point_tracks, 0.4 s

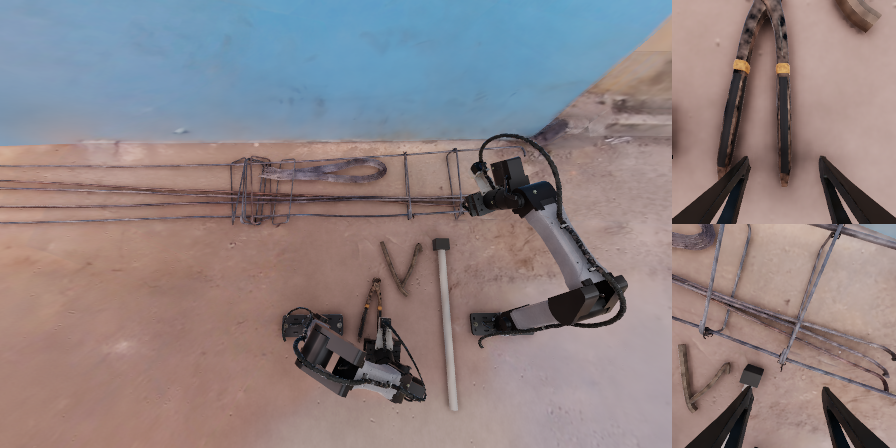R 430 -70 943, -10 -2 99, 94 -34 8, 69. L 141 372 986, 3 -19 98, 100 7 -1, 70. Camera 1076, 0 -25 -97
0: (499.5, 199.3, 0.823)
1: (462.1, 206.3, 0.939)
2: (487.8, 196.7, 0.946)
10: (384.3, 362.4, 0.868)
11: (393.4, 339.8, 0.985)
12: (365.6, 337.7, 0.986)

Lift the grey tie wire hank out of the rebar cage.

0: (499.6, 199.3, 0.823)
1: (461.9, 206.4, 0.938)
2: (487.9, 196.6, 0.946)
10: (385.9, 363.9, 0.829)
11: (395.4, 340.9, 0.946)
12: (366.3, 338.3, 0.947)
